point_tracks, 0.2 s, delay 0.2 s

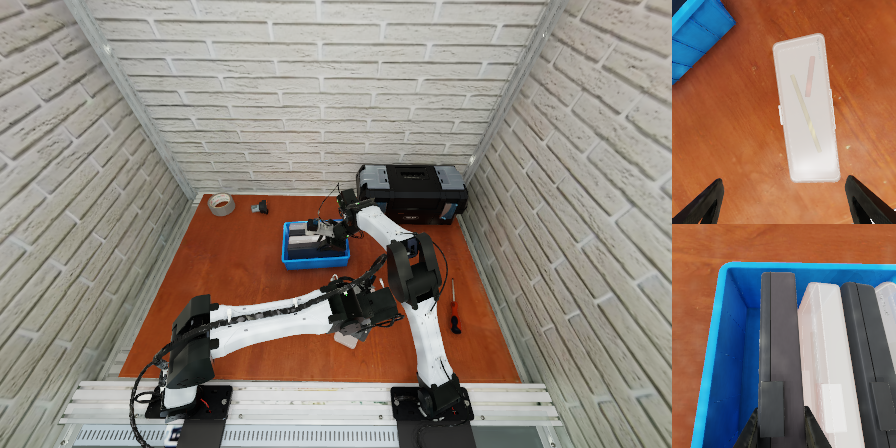R -54 75 866, -69 48 54, -9 -80 60, 26. L 29 237 675, 3 26 96, 85 51 -16, 87. Camera 800, 1 -63 -78
0: (345.0, 229.5, 0.802)
1: (320.6, 251.6, 0.852)
2: (319.9, 240.3, 0.880)
10: (347.4, 316.1, 0.559)
11: (363.8, 323.3, 0.666)
12: (330.0, 300.9, 0.684)

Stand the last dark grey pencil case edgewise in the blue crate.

0: (344.9, 229.3, 0.802)
1: (320.3, 248.1, 0.861)
2: (319.9, 243.1, 0.873)
10: (346.6, 316.8, 0.560)
11: (362.0, 324.3, 0.667)
12: (328.4, 301.6, 0.683)
